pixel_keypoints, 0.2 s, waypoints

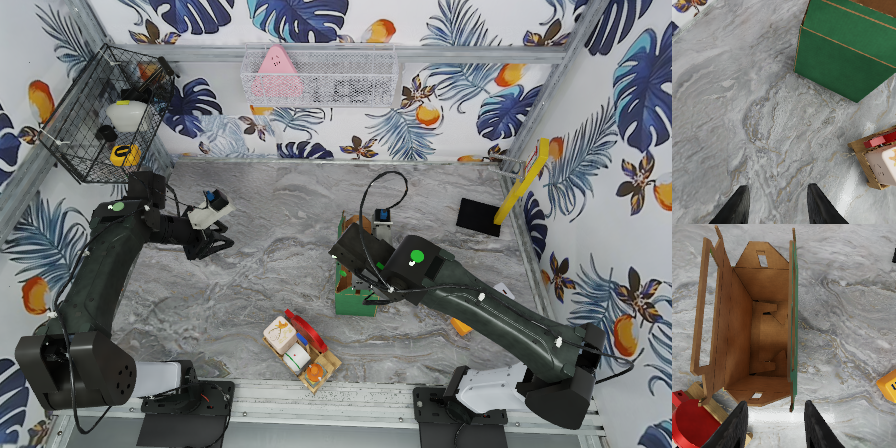R 80 87 722, 0 1 100, 100 3 0, 39. L -248 28 795, 62 13 77, 48 72 -51, 41. Camera 903, -1 -56 -83

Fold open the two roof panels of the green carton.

R553589518531573517563574513 L338509500394532502386505498
